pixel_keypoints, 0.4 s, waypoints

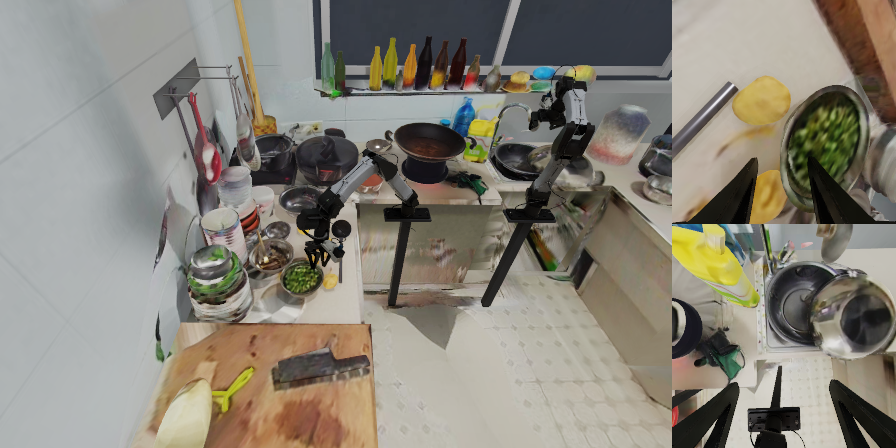R 939 -442 1537, 3 36 93, 100 2 -3, 92. L -65 154 1259, -10 98 18, -70 6 -71, 53. Camera 1019, -1 -74 -67

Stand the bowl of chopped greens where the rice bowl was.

R719330500 L486515501477563504489560497
